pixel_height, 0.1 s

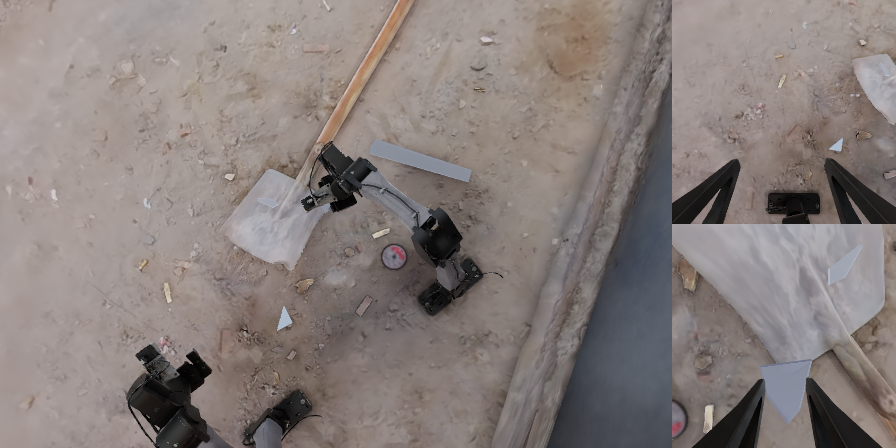R -24 1389 244, -39 90 -19, -46 -1 89, 44. L -367 1176 -179, -29 87 39, 80 -1 61, 92. Camera 1484, 0 99 13, 100 0 0

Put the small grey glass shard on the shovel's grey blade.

R295206120485516511486 L177366308
